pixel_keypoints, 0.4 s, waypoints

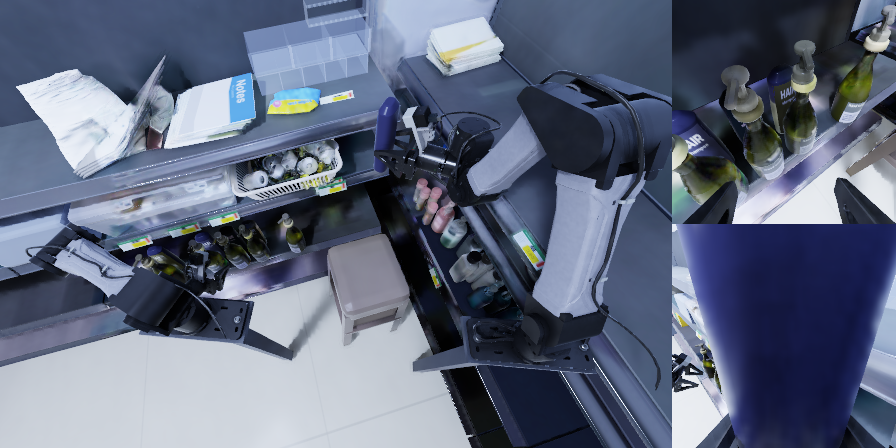R 115 -185 643, -86 -37 35, 49 -77 41, 57. L -402 141 925, 30 -53 79, 95 25 -19, 69. Camera 1078, -5 -50 -87

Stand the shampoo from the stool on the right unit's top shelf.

R636352521594319567604311530 L354603555380562564353566546
